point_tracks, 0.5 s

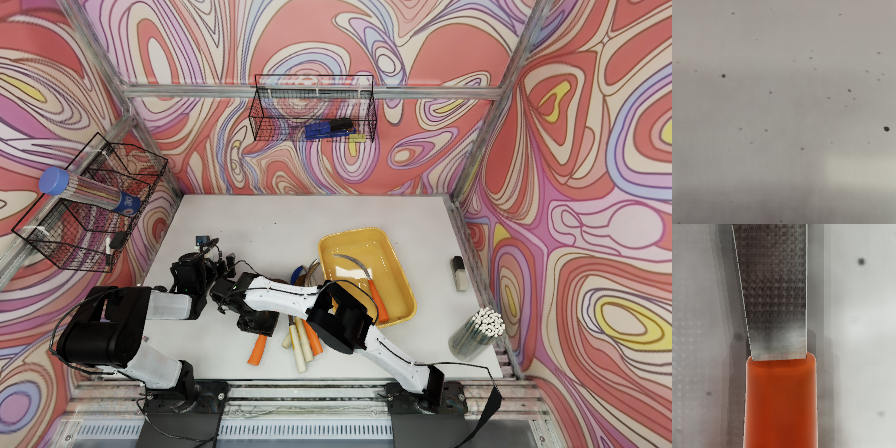R -211 313 861, 0 67 74, 98 15 -13, 42. L -381 108 947, -4 -40 92, 100 -3 3, 93. Camera 883, 0 -64 -77
0: (255.7, 312.4, 0.772)
1: (254.0, 328.6, 0.865)
2: (273.9, 332.7, 0.857)
10: (203.9, 278.6, 0.837)
11: (235.5, 256.9, 0.949)
12: (200.0, 258.0, 0.946)

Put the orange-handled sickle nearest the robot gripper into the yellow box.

0: (256.4, 314.0, 0.777)
1: (254.2, 330.2, 0.869)
2: (274.7, 334.4, 0.861)
